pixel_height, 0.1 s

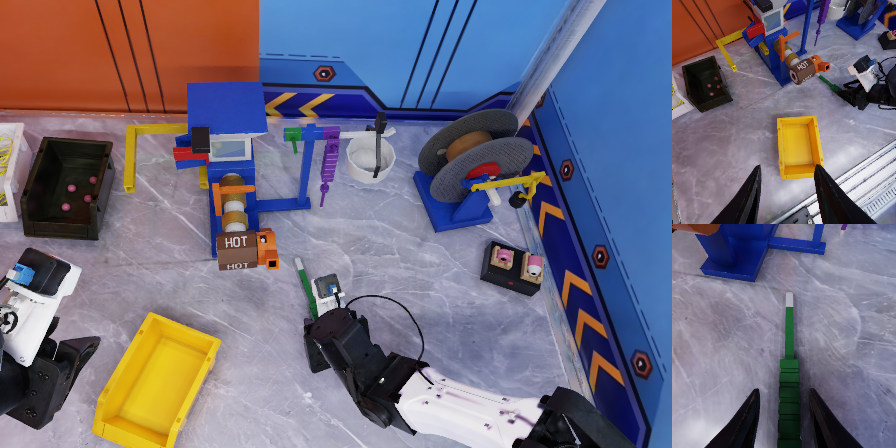R 86 807 290, -27 68 68, 93 1 37, 43. L -203 537 162, 26 73 63, 92 1 -39, 47. Camera 847, 12 85 51, 99 -14 0

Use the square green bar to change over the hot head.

R333316073500506500501 L099323294510482497499
